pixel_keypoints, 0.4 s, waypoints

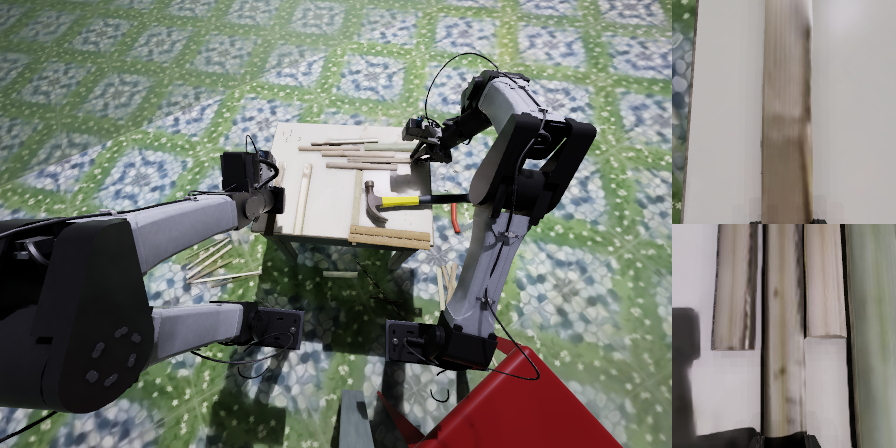R 227 -190 643, -54 27 80, 5 -93 35, 19. L -171 -76 619, 6 -21 98, 100 8 -4, 24. Camera 560, -4 -35 -94

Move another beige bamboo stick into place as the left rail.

R617371513579412516578404506 L424463502444458503436457501
